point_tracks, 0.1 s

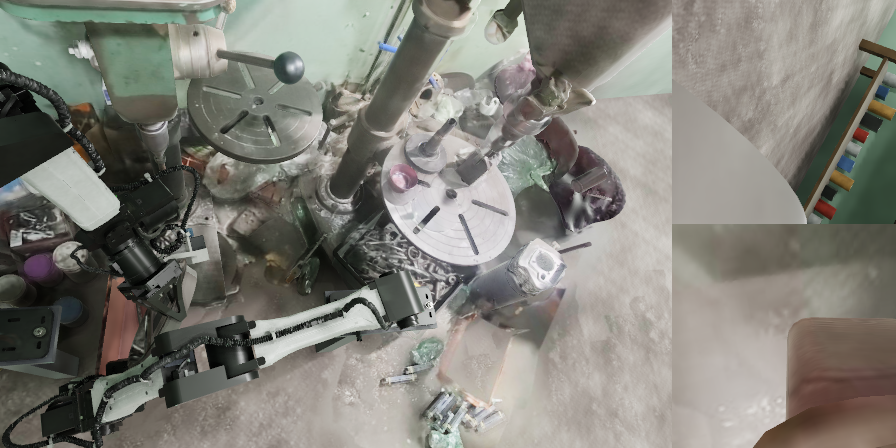R -433 321 866, -28 4 96, -5 -100 3, 4. L -267 151 680, 45 82 36, 76 -14 -63, 7. Camera 1100, 27 -40 -88
0: (121.4, 393.6, 0.751)
1: (134.5, 379.2, 0.866)
2: (134.2, 367.8, 0.867)
10: (132.9, 257.3, 0.636)
11: (181.8, 313.6, 0.671)
12: (173.5, 313.5, 0.688)

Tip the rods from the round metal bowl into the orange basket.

0: (121.5, 391.3, 0.753)
1: (135.6, 376.1, 0.868)
2: (135.5, 366.7, 0.869)
10: (134.3, 255.1, 0.635)
11: (183.5, 312.2, 0.664)
12: (178.0, 312.7, 0.677)
